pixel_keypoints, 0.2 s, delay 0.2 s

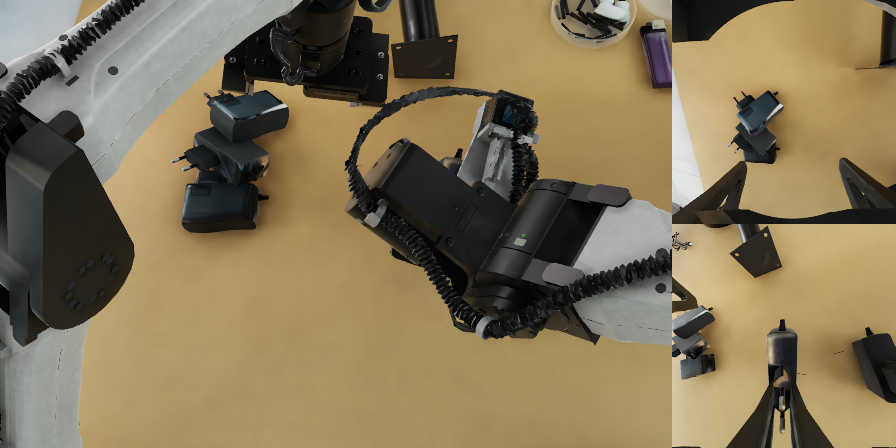R 99 -8 648, -1 -21 98, 95 30 8, 14. L -31 -126 683, -11 23 97, 99 9 9, 93. Camera 701, -10 -38 -92

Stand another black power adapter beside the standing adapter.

R686499472641511484664513479 L499233558509288564399313516
